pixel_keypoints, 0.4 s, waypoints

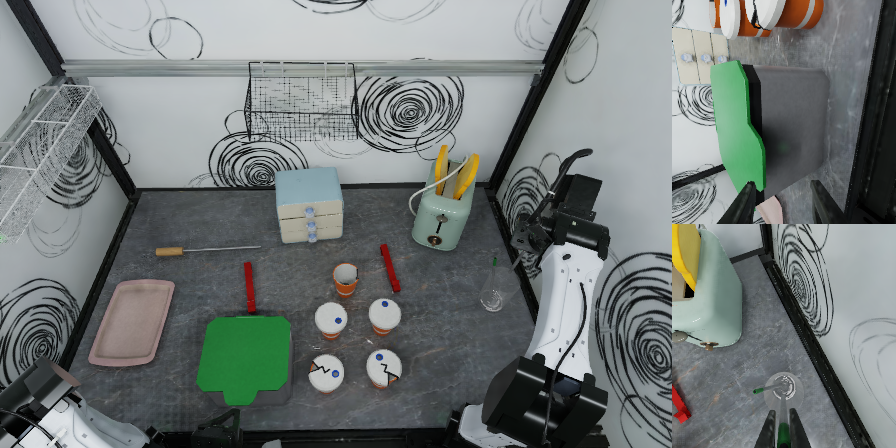R 402 29 787, 25 4 97, 91 33 -25, 7. L -181 358 692, 16 -24 96, 1 97 24, 38. Camera 895, 1 -63 -77

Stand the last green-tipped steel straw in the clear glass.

R713521500691519499700523501 L366872500399811499397775499
